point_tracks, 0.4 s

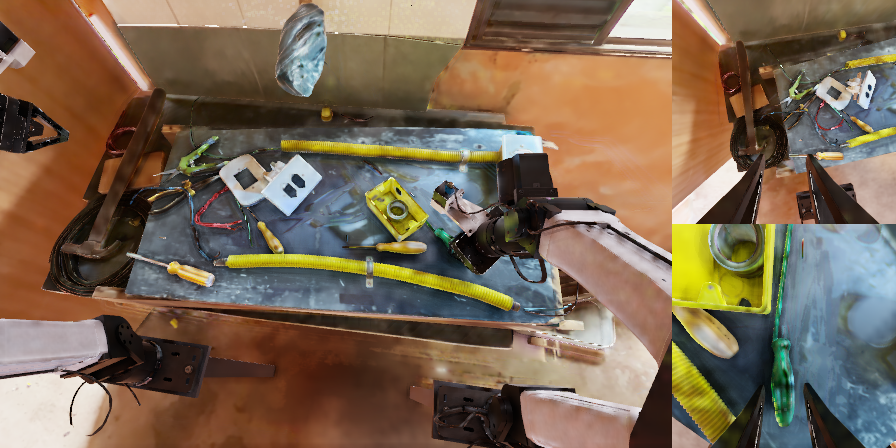R 231 39 634, -14 17 98, 76 -61 22, 42. L -419 -133 500, 20 -3 98, 95 25 -19, 45. Camera 638, -6 -40 -91
0: (501.7, 236.4, 0.517)
1: (450.2, 255.8, 0.627)
2: (473.2, 234.7, 0.641)
10: (-64.2, 106.9, 0.382)
11: (64.4, 136.4, 0.494)
12: (28.9, 127.2, 0.506)

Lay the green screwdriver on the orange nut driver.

0: (497.6, 238.2, 0.528)
1: (447.8, 257.5, 0.638)
2: (470.7, 236.8, 0.652)
10: (-64.3, 107.1, 0.382)
11: (64.6, 136.4, 0.494)
12: (28.7, 127.1, 0.506)
